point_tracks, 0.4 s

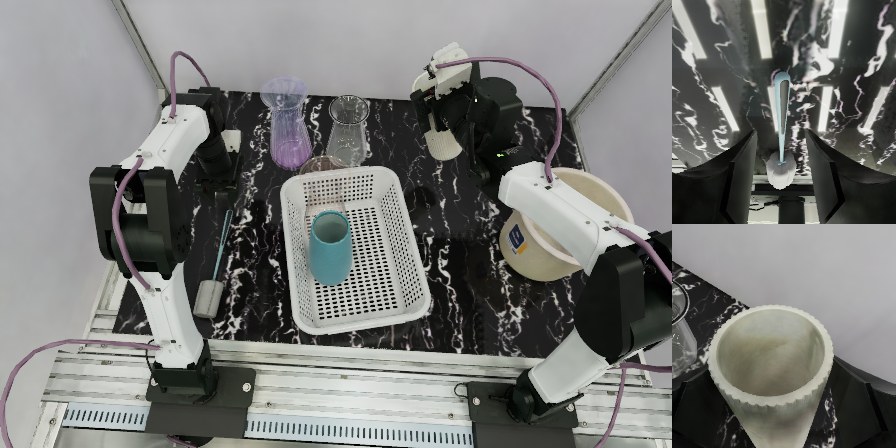R 191 -255 737, -31 -77 56, 87 -46 -15, 76. L -251 -49 836, -2 45 89, 100 6 -1, 38. Camera 810, 2 -45 -89
0: (464.2, 132.5, 0.670)
1: (411.3, 106.2, 0.744)
2: (456.1, 80.7, 0.729)
10: (207.3, 170.4, 0.729)
11: (235.9, 202.5, 0.836)
12: (209.8, 201.0, 0.837)

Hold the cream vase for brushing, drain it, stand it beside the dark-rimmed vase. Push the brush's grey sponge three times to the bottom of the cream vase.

0: (439.6, 136.7, 0.712)
1: (398.3, 99.8, 0.764)
2: (422.8, 90.2, 0.768)
10: (207.3, 170.3, 0.729)
11: (236.0, 202.4, 0.836)
12: (209.7, 200.9, 0.836)
